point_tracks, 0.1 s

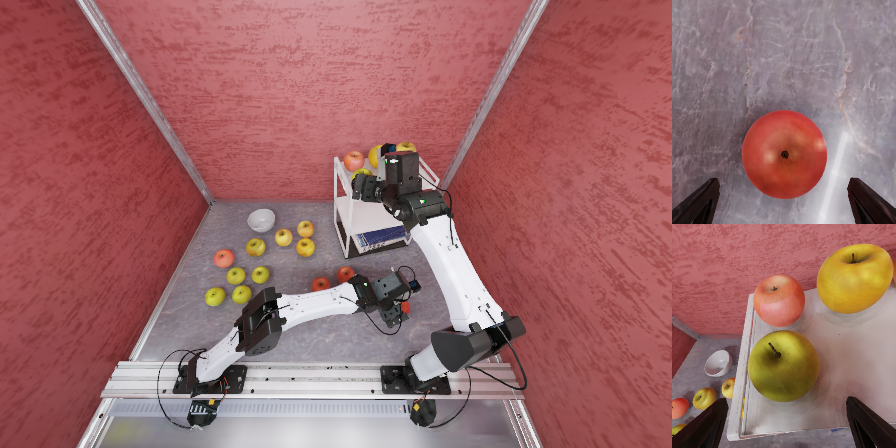R 96 -116 629, -28 -35 90, 95 3 30, 90. L 197 270 721, 53 39 75, 33 73 -60, 90. Camera 799, 1 -64 -77
0: (389.1, 193.6, 0.521)
1: (351.3, 183.0, 0.612)
2: (385.3, 186.1, 0.646)
10: (381.0, 299.7, 0.631)
11: (402.8, 320.4, 0.688)
12: (386.7, 289.1, 0.755)

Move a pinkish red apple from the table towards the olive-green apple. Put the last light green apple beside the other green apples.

0: (383.4, 187.1, 0.543)
1: (347.6, 175.9, 0.631)
2: (380.7, 179.3, 0.666)
10: (385.8, 302.2, 0.660)
11: (406.1, 321.8, 0.718)
12: (390.4, 291.3, 0.784)
